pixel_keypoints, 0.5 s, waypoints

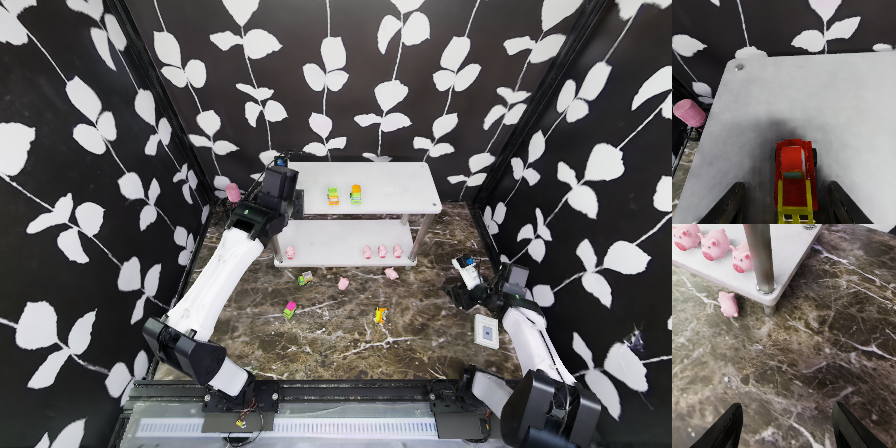R 361 186 860, -35 -7 94, 88 -36 30, 63. L -134 -72 756, -4 -31 95, 100 1 4, 57. Camera 906, 1 -63 -78

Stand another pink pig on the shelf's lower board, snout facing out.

R613609627573592578585572577 L411479357454463362421452385
